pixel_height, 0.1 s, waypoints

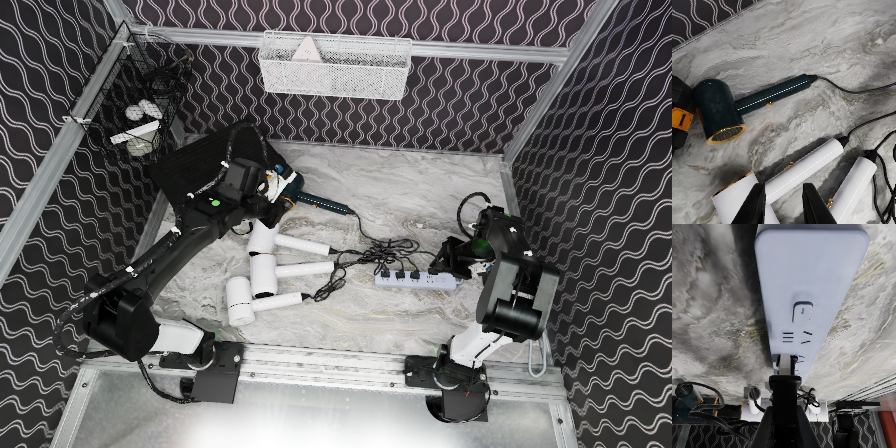R 276 900 401, -53 84 4, -6 0 -100, 13. L -121 768 512, 47 71 52, 74 0 -68, 27. Camera 988, 1 86 51, 100 -1 0

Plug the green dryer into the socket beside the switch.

R435268088500499500487 L285206212499501501499
